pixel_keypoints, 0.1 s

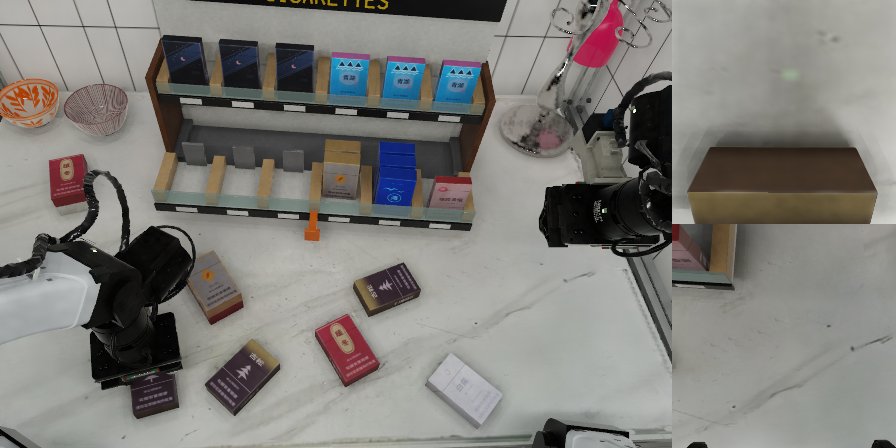R 292 -1 669, -5 11 99, 100 0 5, 68. L -251 199 733, -5 59 81, 95 -21 22, 49. Camera 742, 5 -59 -80

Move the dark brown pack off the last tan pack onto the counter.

R791479500698499500771499500 L292662497338710496294727500
